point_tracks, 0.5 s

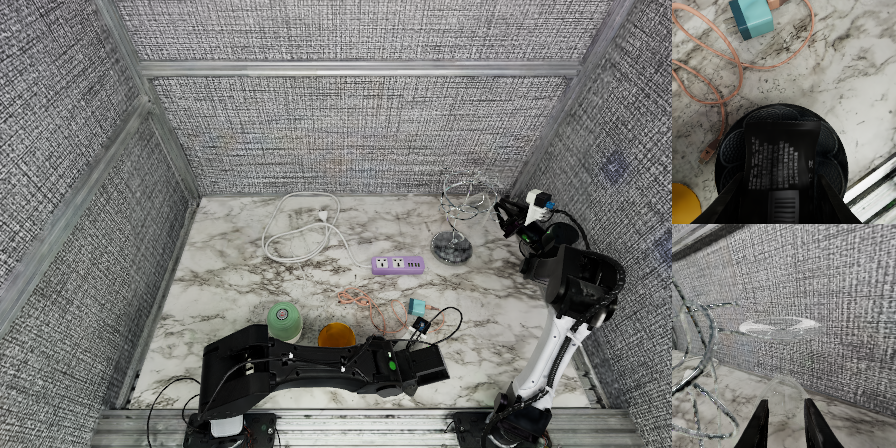R 472 -57 959, -52 -73 45, 84 -34 42, 26. L 154 322 776, 29 24 93, 82 44 -37, 50. Camera 893, 0 -64 -77
0: (533.1, 235.2, 0.905)
1: (495.4, 206.5, 0.949)
2: (505.5, 201.5, 0.969)
10: (395.7, 371.5, 0.665)
11: (416.0, 371.9, 0.763)
12: (389.1, 353.8, 0.789)

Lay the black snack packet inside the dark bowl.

0: (533.1, 235.2, 0.905)
1: (495.4, 206.5, 0.949)
2: (505.4, 201.6, 0.969)
10: (394.1, 375.6, 0.681)
11: (413.5, 374.8, 0.780)
12: (388.4, 357.9, 0.805)
